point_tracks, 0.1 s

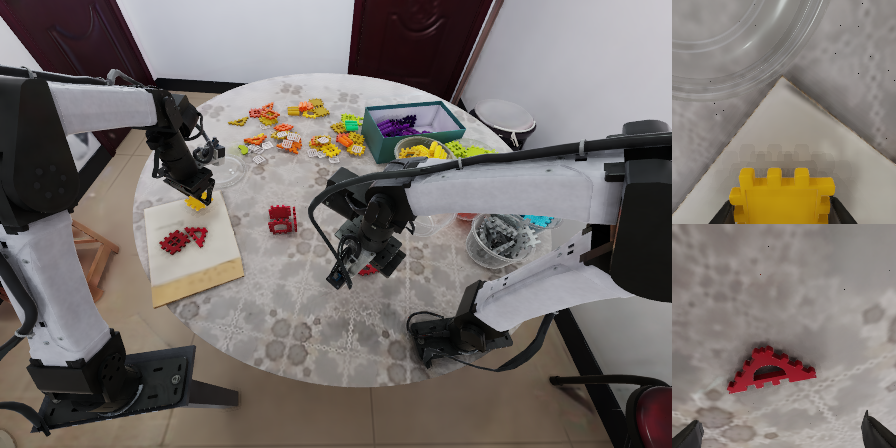R 65 67 578, -5 44 89, -76 -60 26, 90. L -344 -68 657, -7 56 83, 89 41 -20, 51. Camera 563, 8 -58 -81
0: (375.8, 231.8, 0.470)
1: (385.9, 271.0, 0.563)
2: (346.4, 239.1, 0.592)
10: (177.6, 160.2, 0.557)
11: (209.4, 202.2, 0.650)
12: (187.1, 191.2, 0.664)

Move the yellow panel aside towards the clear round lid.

0: (375.2, 242.6, 0.474)
1: (396.4, 268.9, 0.572)
2: (352.1, 244.3, 0.601)
10: (177.5, 160.2, 0.557)
11: (208.6, 201.9, 0.650)
12: (187.6, 191.5, 0.663)
